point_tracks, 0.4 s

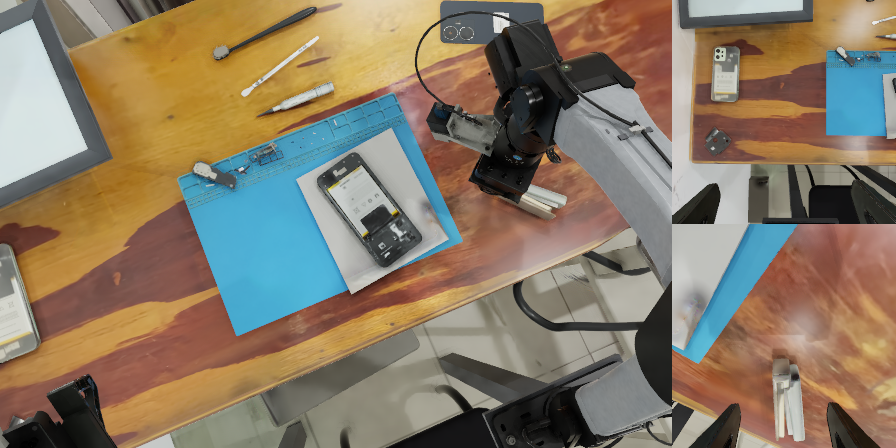R 222 -76 746, 2 20 98, 44 -88 17, 62. L -254 158 456, -19 -26 95, 91 -41 7, 92. Camera 790, 0 -17 -99
0: (525.4, 137.8, 0.628)
1: (485.5, 194.6, 0.739)
2: (508.6, 143.3, 0.753)
10: (-28.0, 524.1, 0.342)
11: (98.0, 383.5, 0.460)
12: (-28.7, 440.9, 0.451)

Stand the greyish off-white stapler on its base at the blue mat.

0: (536.2, 146.1, 0.621)
1: (493.8, 200.7, 0.733)
2: (517.0, 148.6, 0.746)
10: (-28.0, 524.1, 0.342)
11: (98.0, 383.5, 0.460)
12: (-28.7, 440.8, 0.451)
